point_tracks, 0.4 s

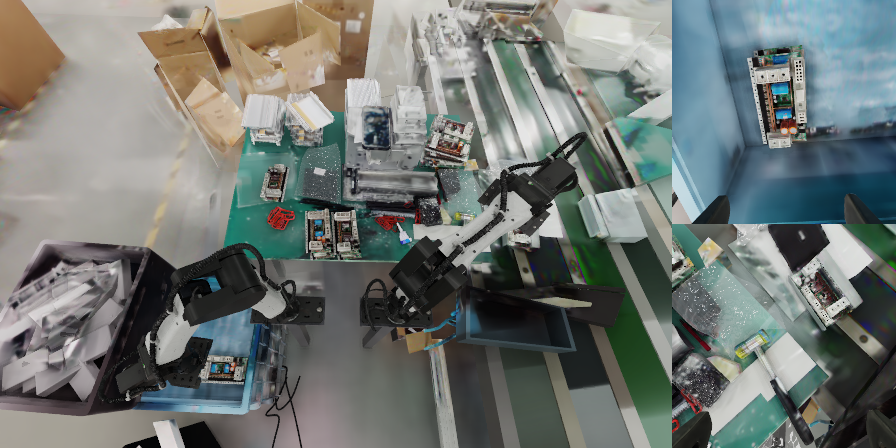R 437 -38 780, 36 3 93, 72 62 -30, 94. L -361 372 823, -4 46 89, 13 -88 46, 68. Camera 905, 2 -46 -89
0: (517.3, 204.9, 0.668)
1: (489.0, 195.7, 0.797)
2: (529.1, 222.8, 0.762)
10: (183.2, 359.9, 0.717)
11: (206.3, 345.7, 0.843)
12: (195.4, 381.3, 0.803)

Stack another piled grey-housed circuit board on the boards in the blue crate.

0: (517.3, 204.9, 0.668)
1: (488.9, 195.6, 0.797)
2: (529.2, 222.8, 0.762)
10: (199.8, 305.3, 0.720)
11: (226.0, 297.0, 0.847)
12: (205.9, 328.7, 0.812)
